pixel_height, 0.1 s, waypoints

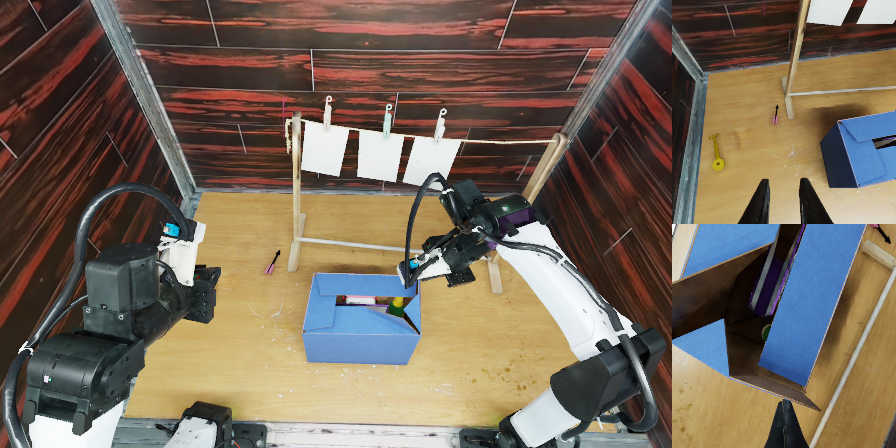R 189 651 378, -37 93 7, -30 -19 94, 0. L -210 503 301, 17 58 80, 98 -1 -21, 23. Camera 893, 0 78 63, 100 0 0

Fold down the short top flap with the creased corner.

R410280223499503498500 L209273390499501500501
